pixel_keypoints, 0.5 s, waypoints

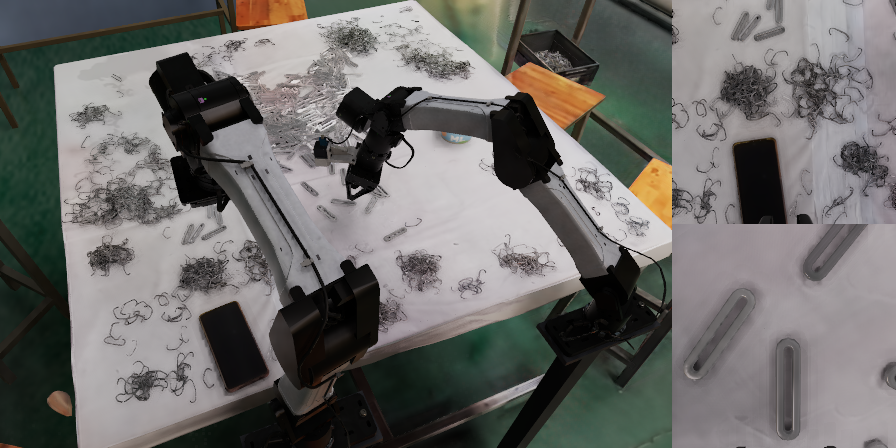R 38 -75 1145, -32 60 74, 19 -72 67, 35. L -169 -45 756, -15 26 95, 94 -25 22, 12. Camera 847, 0 -67 -74

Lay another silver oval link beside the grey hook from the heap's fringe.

R529396509506460512510438507 L378409503396450503372459502
